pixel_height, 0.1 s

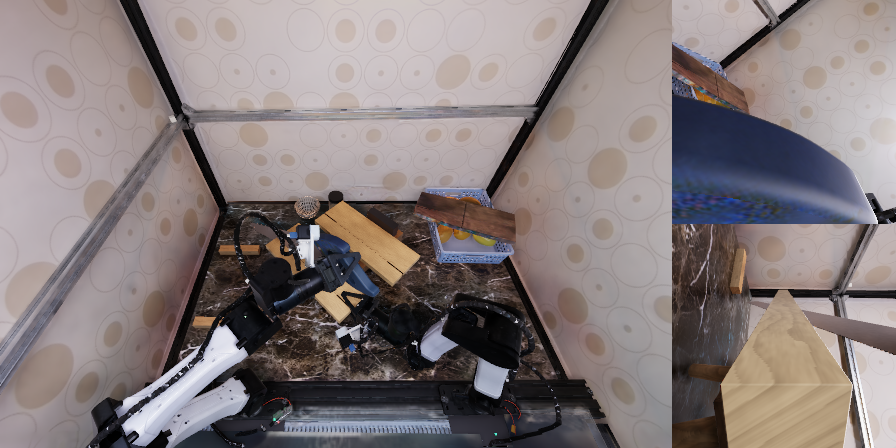R 24 752 357, -78 -1 62, 1 -100 -1, 19. L 31 516 338, 84 0 54, 32 -81 -49, 28. Camera 891, -1 76 65, 100 1 0

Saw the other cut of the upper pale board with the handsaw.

R346298136499500497481 L356262368495495503472
